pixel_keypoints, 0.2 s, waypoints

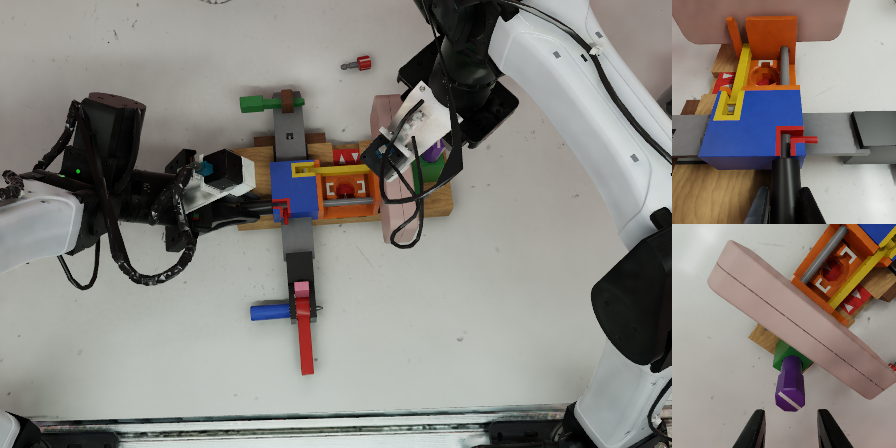R 109 -99 763, -6 32 95, -69 -69 19, 34. L -102 -18 844, 84 9 53, 8 95 -30, 17. Camera 854, 4 -31 -95

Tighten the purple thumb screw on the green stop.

R632267499628383498589327501 L312460500413490503413465497
